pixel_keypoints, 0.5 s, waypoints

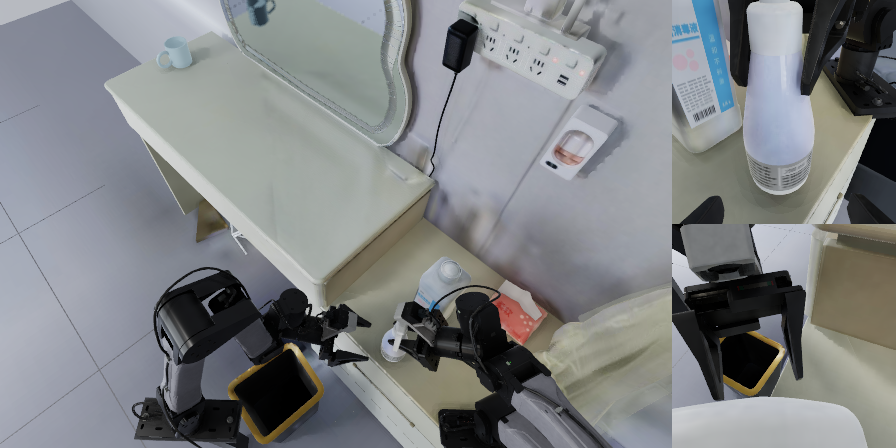R 125 224 818, -79 2 61, 38 -76 52, 37. L 60 252 864, 97 22 9, -14 81 -56, 72. Camera 932, 0 -56 -83

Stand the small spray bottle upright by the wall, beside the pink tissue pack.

R657712425591692452604661445 L474657500526705500530644500
